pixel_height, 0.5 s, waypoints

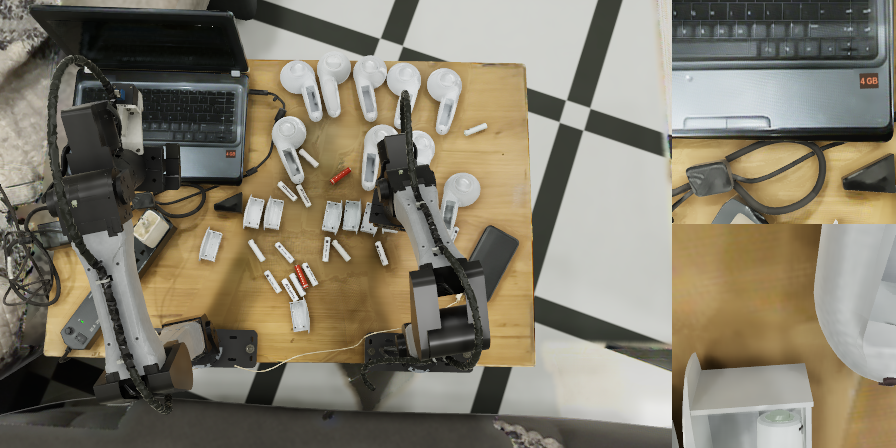R 109 1233 259, 0 100 -2, 98 0 -18, 11. L -292 957 299, -1 88 48, 100 2 -3, 93. Camera 1263, 0 98 20, 100 0 0

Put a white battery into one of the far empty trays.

R395219030500500501494 L143156306
